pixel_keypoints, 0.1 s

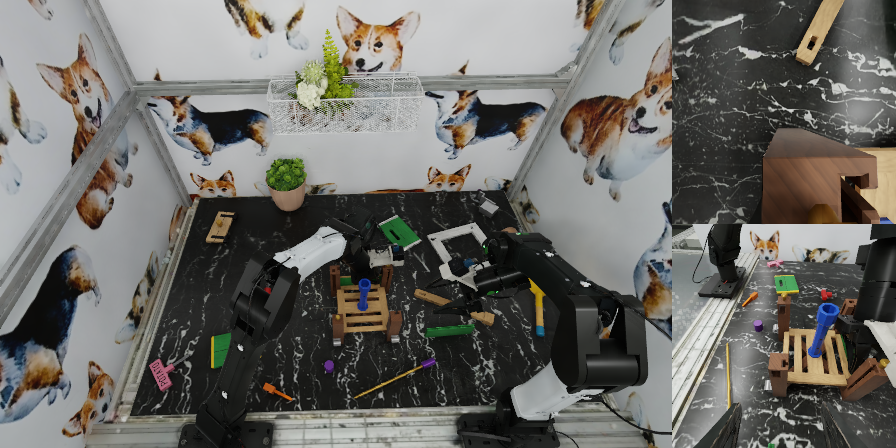R 220 166 780, -89 36 27, -11 -76 64, 59. L 109 149 954, 50 55 66, 5 75 -66, 19. Camera 891, -1 -64 -76

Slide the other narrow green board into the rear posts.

R651585500602636497592585502 L519547494540586497538572492
